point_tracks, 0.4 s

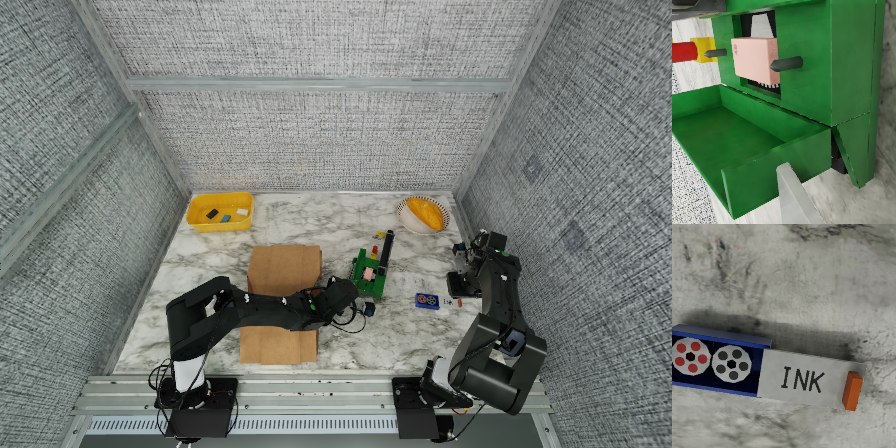R 348 193 817, 0 44 90, 100 -3 1, 30. L 26 188 876, 32 -20 93, -25 93 29, 0. Camera 873, 0 -63 -78
0: (474.8, 280.1, 0.709)
1: (447.9, 291.1, 0.817)
2: (465.2, 290.6, 0.817)
10: (331.4, 302.6, 0.765)
11: (343.6, 287.6, 0.879)
12: (345.3, 282.0, 0.873)

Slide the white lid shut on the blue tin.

0: (484.8, 287.8, 0.711)
1: (457.4, 295.0, 0.823)
2: (475.0, 296.8, 0.819)
10: (331.4, 302.5, 0.765)
11: (343.6, 287.6, 0.879)
12: (345.3, 282.0, 0.873)
